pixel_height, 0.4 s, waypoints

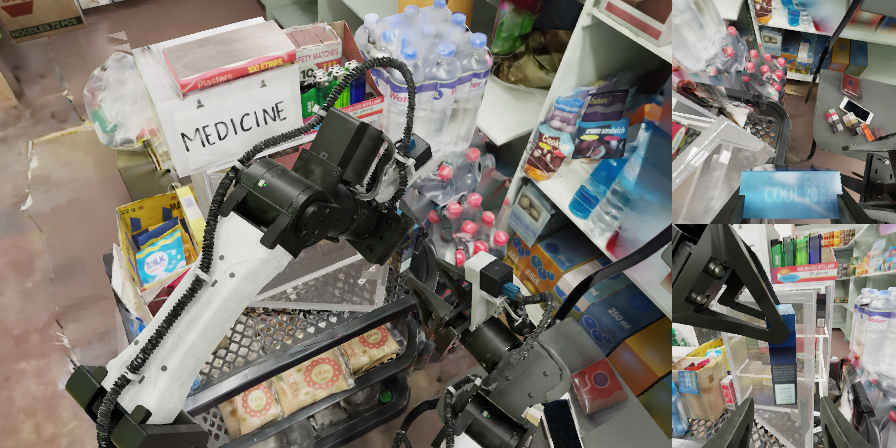R 129 568 380, -60 -10 80, 79 6 60, 47. L 81 522 430, 56 70 44, 62 0 -79, 51. Camera 855, 1 77 64, 100 -1 0

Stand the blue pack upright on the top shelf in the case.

R426275298507499496501 L393225334500500500497
